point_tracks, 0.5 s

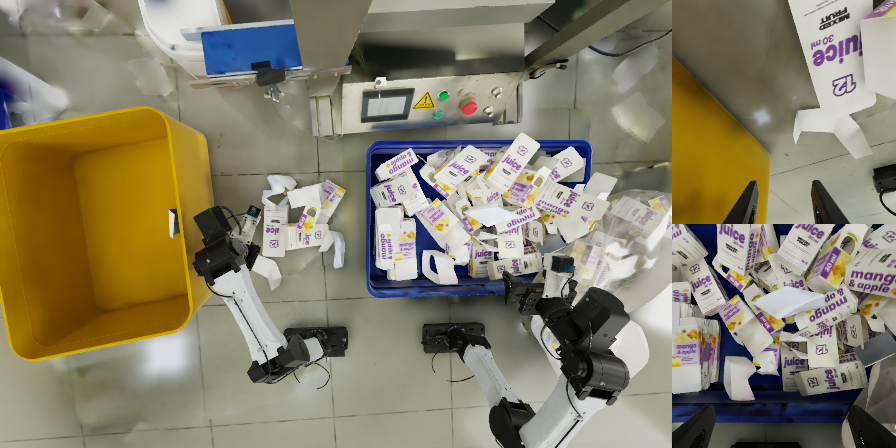R 437 118 796, -6 -54 84, 100 -2 6, 95. L -250 69 909, -14 5 99, 91 41 11, 39. Camera 1063, 6 11 -99
0: (558.1, 315.5, 0.695)
1: (502.6, 276.2, 0.792)
2: (550.6, 274.9, 0.799)
10: (234.0, 251.8, 0.791)
11: (251.4, 254.8, 0.913)
12: (230.1, 245.7, 0.906)

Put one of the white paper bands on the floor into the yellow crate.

0: (558.1, 315.5, 0.695)
1: (502.5, 276.2, 0.792)
2: (550.6, 274.9, 0.799)
10: (234.9, 252.2, 0.798)
11: (253.0, 257.1, 0.918)
12: (232.4, 247.8, 0.914)
